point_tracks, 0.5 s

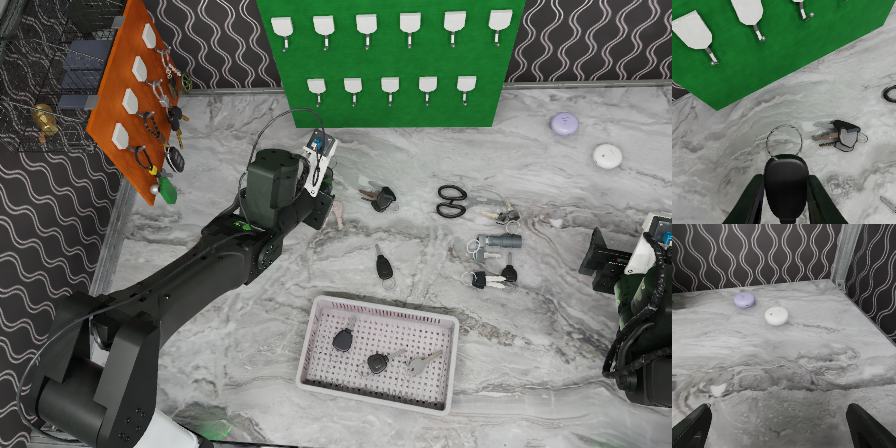R 452 26 810, 26 -68 69, 97 19 -18, 90. L -26 -74 864, 38 -42 83, 86 48 -15, 29. Camera 868, -11 -45 -89
0: (639.7, 301.7, 0.727)
1: (591.5, 234.0, 0.820)
2: (667.6, 248.0, 0.800)
10: (287.2, 207.9, 0.765)
11: (332.9, 185.9, 0.861)
12: (307.5, 172.1, 0.868)

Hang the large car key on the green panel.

0: (639.8, 301.6, 0.727)
1: (591.5, 233.9, 0.819)
2: (667.7, 247.9, 0.800)
10: (284.9, 181.7, 0.790)
11: (321.8, 133.6, 0.860)
12: (296.7, 133.7, 0.875)
